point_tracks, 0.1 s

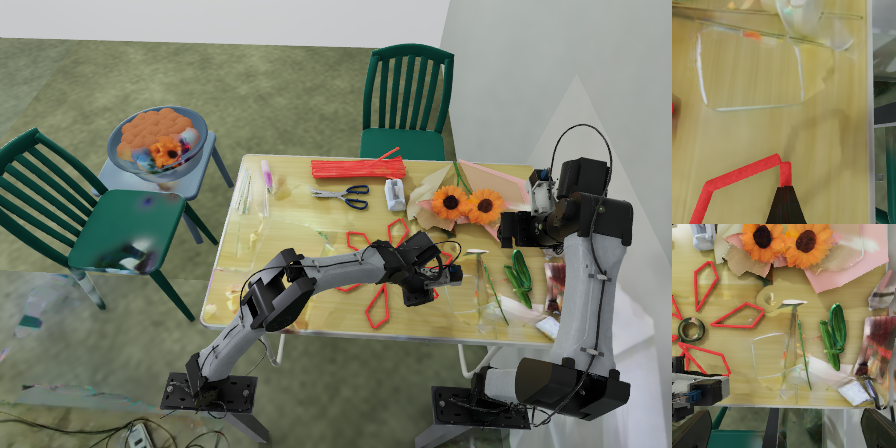R 382 22 797, 2 13 99, 100 3 -2, 92. L 234 182 992, 56 48 67, 2 80 -60, 2. Camera 985, -1 -57 -82
0: (555.6, 227.5, 0.678)
1: (496.1, 233.8, 0.798)
2: (551.9, 235.5, 0.795)
10: (407.8, 277.2, 0.912)
11: (429.4, 299.7, 0.986)
12: (428.0, 291.9, 0.999)

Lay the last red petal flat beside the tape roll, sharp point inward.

0: (555.6, 227.4, 0.678)
1: (496.1, 233.8, 0.798)
2: (551.9, 235.4, 0.795)
10: (410.6, 279.0, 0.919)
11: (433.5, 302.9, 0.987)
12: (433.0, 295.7, 0.999)
